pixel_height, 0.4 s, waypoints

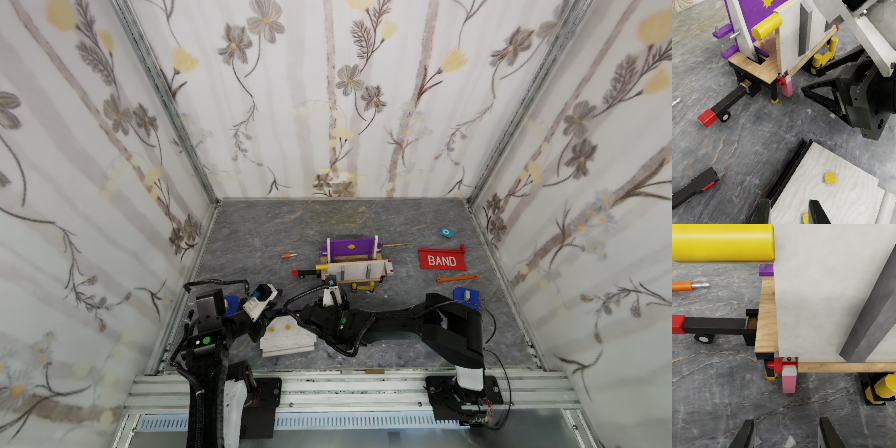R -8 813 383, -8 52 85, 100 0 10, 35. L -161 740 305, 64 52 56, 66 1 -75, 22. Camera 893, 1 77 64, 100 -1 0

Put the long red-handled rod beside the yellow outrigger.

R332294089501500501501 L275309153500500500499
